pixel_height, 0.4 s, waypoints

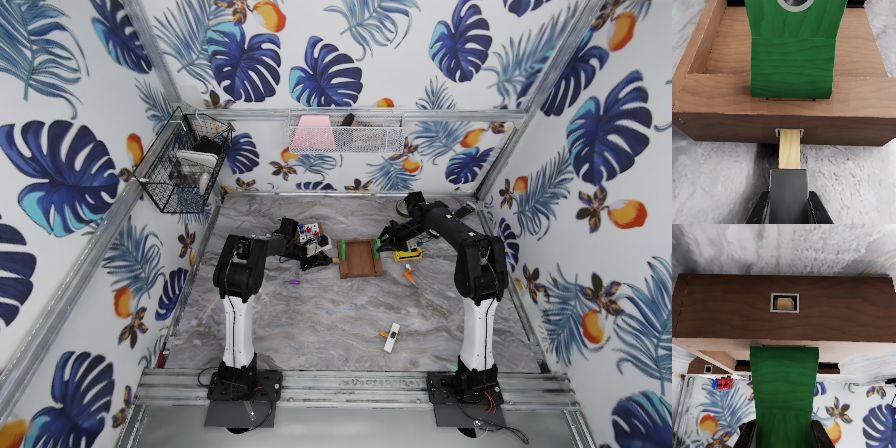R 155 805 556, -70 71 -1, 5 3 -100, 30. L -35 883 544, 82 57 7, 9 -1 -100, 20. Camera 907, 0 78 63, 100 0 0

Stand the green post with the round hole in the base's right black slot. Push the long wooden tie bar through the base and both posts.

R380246102500500499487 L333259026502502496488
